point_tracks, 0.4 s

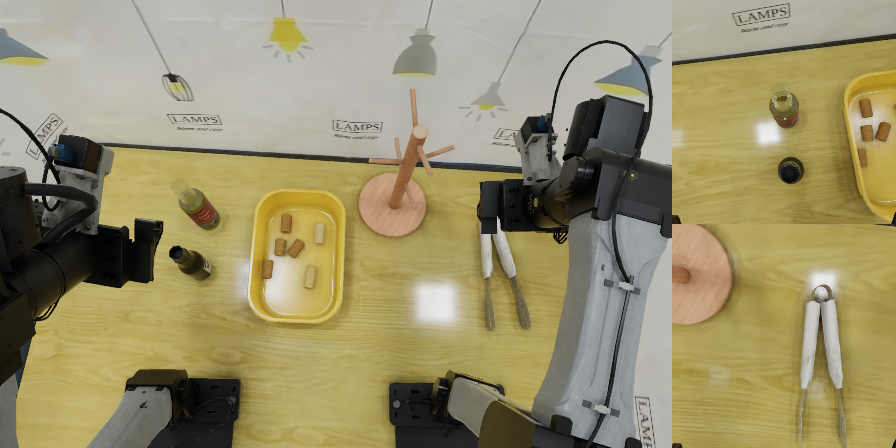R 256 -19 640, -3 5 100, 100 -1 3, 92. L -257 -2 526, 6 -34 94, 99 17 0, 92. Camera 840, 0 -30 -95
0: (558.0, 202.7, 0.520)
1: (475.4, 211.4, 0.638)
2: (552.5, 210.5, 0.641)
10: (51.0, 265.8, 0.413)
11: (165.2, 230.9, 0.526)
12: (71.8, 214.5, 0.526)

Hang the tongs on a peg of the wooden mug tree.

0: (552.4, 200.4, 0.576)
1: (482.2, 221.8, 0.692)
2: (548.0, 219.8, 0.694)
10: (38.1, 350.2, 0.387)
11: (162.1, 283.5, 0.493)
12: (62.6, 260.3, 0.491)
